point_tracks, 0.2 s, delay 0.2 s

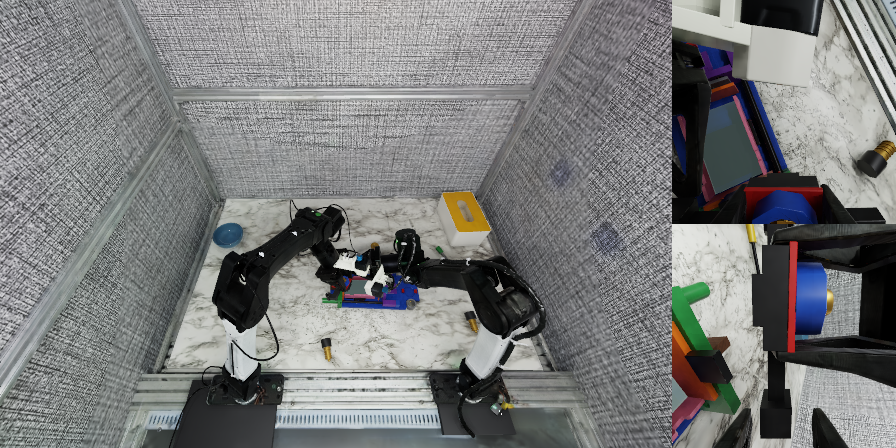R 57 136 875, -96 14 25, -26 -79 -56, 37. L 28 172 822, 47 76 44, -41 63 -66, 41. Camera 897, -1 -64 -77
0: (392.8, 263.5, 0.845)
1: (356.2, 273.7, 0.891)
2: (352.3, 260.8, 0.859)
10: (325.5, 253.1, 0.769)
11: (341.4, 290.5, 0.801)
12: (349.3, 274.6, 0.842)

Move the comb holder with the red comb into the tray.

0: (387.5, 263.6, 0.852)
1: (351.6, 274.0, 0.898)
2: (347.3, 261.1, 0.866)
10: (325.5, 253.1, 0.769)
11: (341.7, 290.0, 0.803)
12: (349.1, 275.1, 0.841)
